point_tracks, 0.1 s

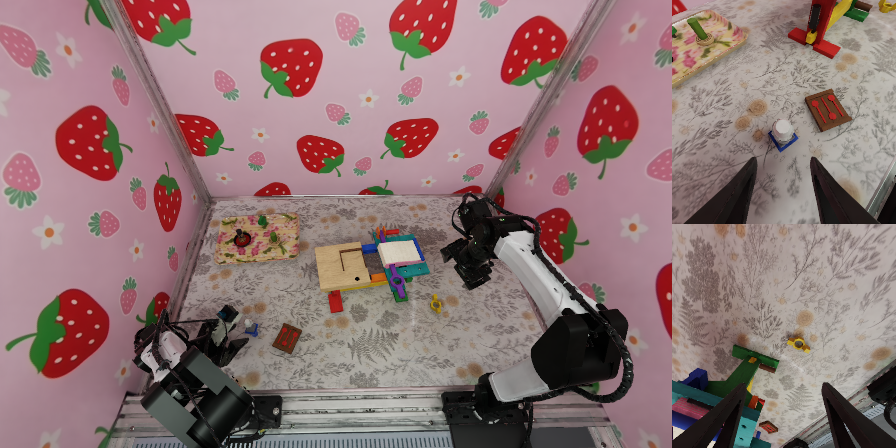R 333 133 819, -3 50 86, 44 78 -44, 79. L -267 301 806, 51 0 86, 73 52 -43, 56. Camera 893, 0 -63 -78
0: (475.4, 254.2, 0.716)
1: (445.6, 257.3, 0.841)
2: (467.9, 288.0, 0.797)
10: (197.7, 350.8, 0.703)
11: (246.2, 344.4, 0.790)
12: (229.7, 325.3, 0.823)

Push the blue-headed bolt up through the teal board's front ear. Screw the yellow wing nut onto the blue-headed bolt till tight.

0: (474.2, 261.4, 0.732)
1: (449.2, 262.6, 0.860)
2: (462.9, 295.9, 0.810)
10: (197.6, 350.8, 0.703)
11: (246.2, 344.4, 0.790)
12: (229.6, 325.3, 0.823)
